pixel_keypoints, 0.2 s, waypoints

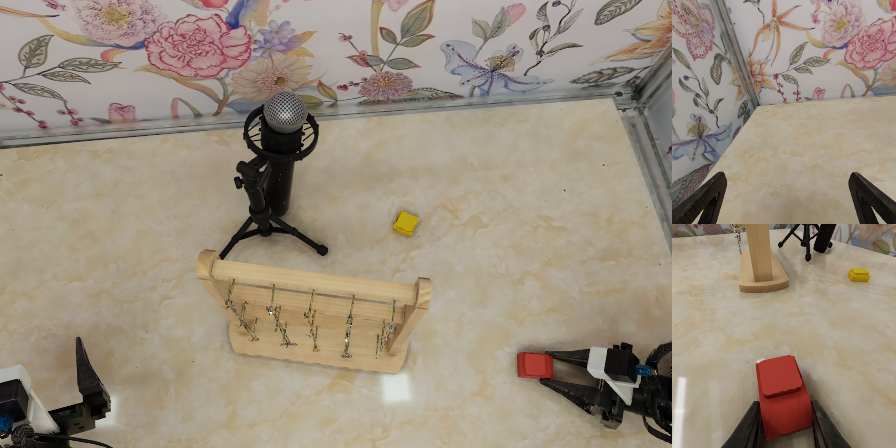R 299 200 730, -89 -17 42, 34 -86 37, 35. L -348 157 613, -31 -83 46, 94 -19 28, 93. Camera 766, -1 -39 -92

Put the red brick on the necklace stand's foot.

R820755479716737488722694481
